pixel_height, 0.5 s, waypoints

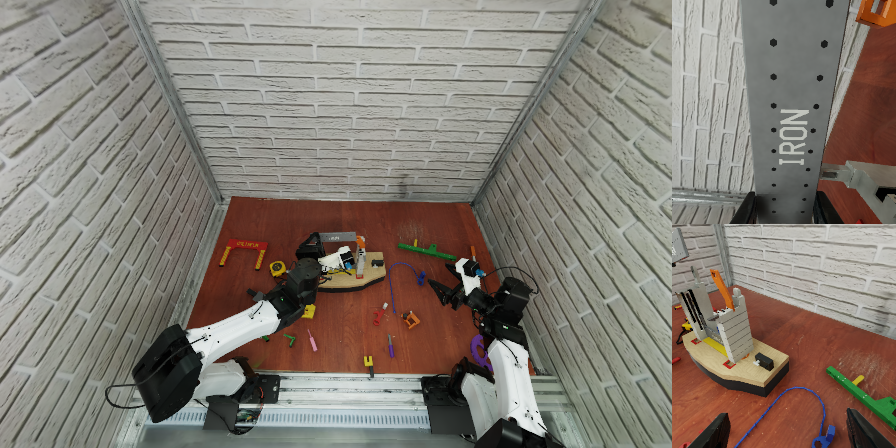R 316 703 369, -61 21 76, 77 -2 63, 76. L -44 652 451, 13 12 98, 23 96 -14, 36. Camera 915, 1 79 62, 100 -2 0

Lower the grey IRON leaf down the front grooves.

R441275212500500500501 L327253213515483527464
